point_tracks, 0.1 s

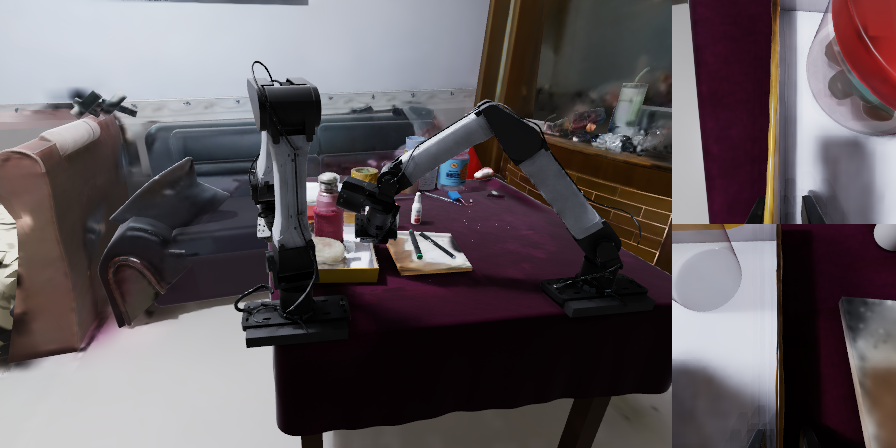R 93 45 987, -6 47 88, 100 5 4, 20. L -136 43 994, 5 49 87, 100 -7 -2, 20. Camera 458, 0 -92 -40
0: (378.3, 219.5, 0.881)
1: (363.7, 240.8, 0.987)
2: (378.7, 241.6, 0.988)
10: (275.9, 217.1, 0.889)
11: (292.3, 239.5, 0.993)
12: (277.2, 240.6, 0.994)

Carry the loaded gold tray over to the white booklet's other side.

0: (378.2, 219.3, 0.887)
1: (363.2, 241.1, 0.991)
2: (378.1, 241.9, 0.993)
10: (275.2, 216.3, 0.891)
11: (290.5, 238.4, 0.996)
12: (275.7, 239.5, 0.995)
